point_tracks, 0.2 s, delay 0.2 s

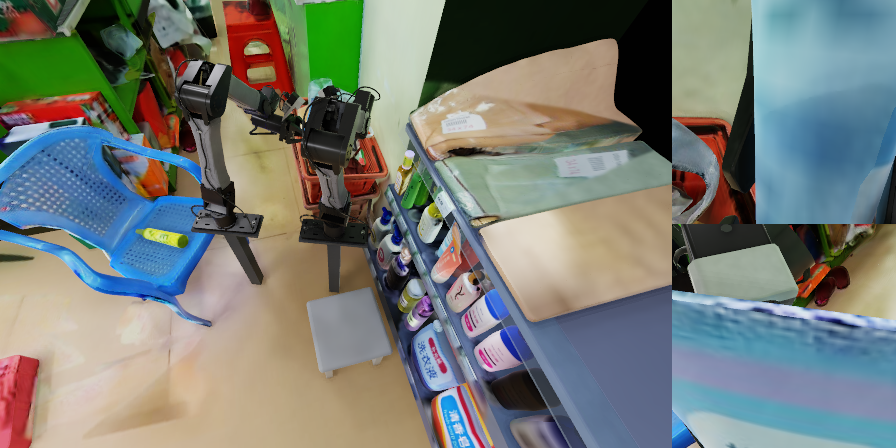R -77 -322 968, -82 -25 51, 57 -40 72, 43. L -86 -296 999, 95 31 1, -18 58 -79, 48. Camera 786, 0 -56 -83
0: (343.1, 127.3, 0.906)
1: (305.8, 125.7, 0.945)
2: (317.9, 122.5, 0.990)
10: (275.8, 123.7, 0.997)
11: (307.4, 138.8, 0.972)
12: (312.5, 131.7, 1.026)

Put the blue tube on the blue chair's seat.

0: (343.2, 126.9, 0.906)
1: (306.6, 125.1, 0.948)
2: (317.5, 122.1, 0.988)
10: (275.4, 123.7, 0.992)
11: (307.9, 137.3, 0.972)
12: (311.7, 132.3, 1.009)
